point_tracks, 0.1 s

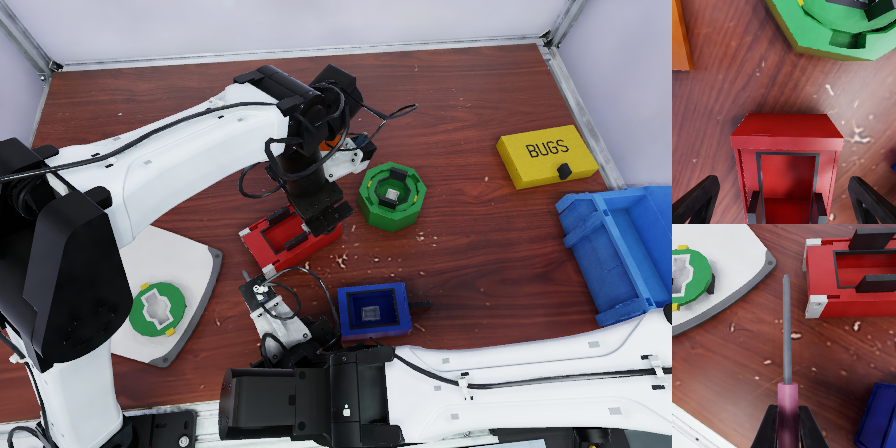R -73 150 524, -38 -12 92, 82 -50 27, 13. L -38 -28 619, 6 37 93, 58 74 -34, 94. Camera 617, 0 -44 -90
0: (310.5, 378.1, 0.414)
1: (271.8, 341.8, 0.519)
2: (292.8, 327.7, 0.528)
10: (301.4, 168.3, 0.507)
11: (332.6, 233.0, 0.599)
12: (293.0, 181.1, 0.638)

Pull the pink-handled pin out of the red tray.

0: (290.3, 377.9, 0.429)
1: (261.7, 343.6, 0.538)
2: (274.1, 335.3, 0.543)
10: (301.4, 165.1, 0.499)
11: (334.1, 230.9, 0.591)
12: (293.5, 177.7, 0.630)
